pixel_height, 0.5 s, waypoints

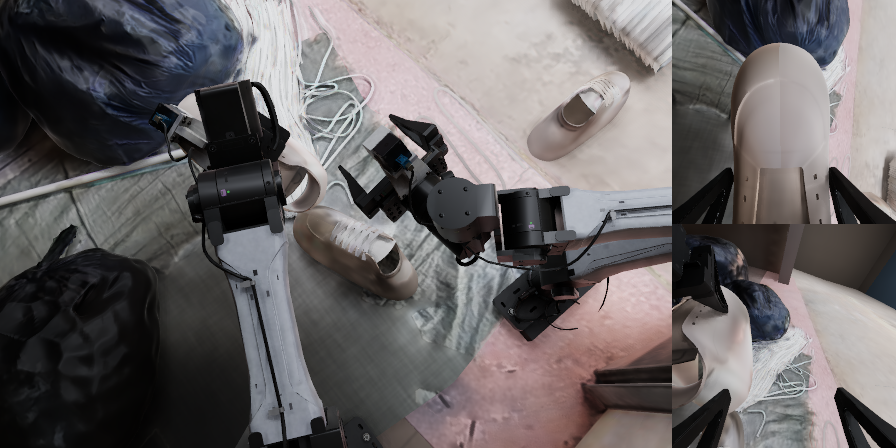R 48 636 312, -63 21 75, 71 -25 66, 94. L -131 647 308, -21 81 55, 55 -37 75, 82. Camera 933, 0 95 30, 100 0 0

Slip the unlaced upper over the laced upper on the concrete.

R332214308515474498501 L240154284499500500494
